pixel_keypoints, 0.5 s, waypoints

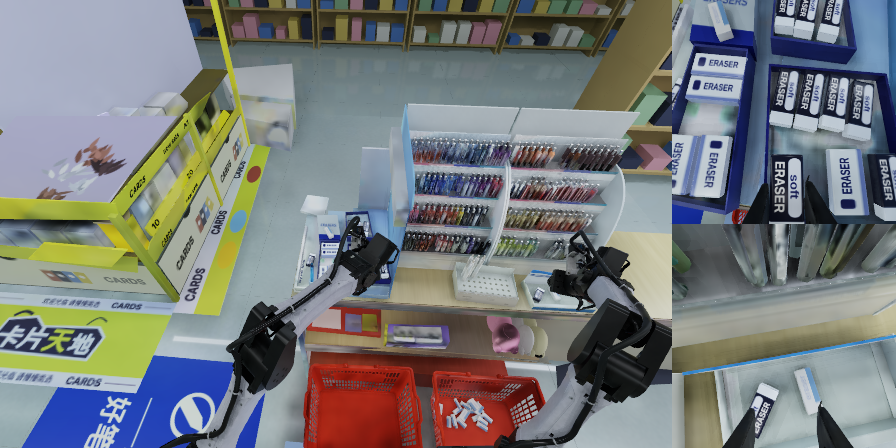R 656 174 943, 19 12 98, 96 18 -20, 36. L 62 122 926, -2 2 100, 100 -7 3, 20. Camera 892, 0 -68 -74

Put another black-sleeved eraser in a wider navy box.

R723586509703584504720597495 L525572501526563500516563501
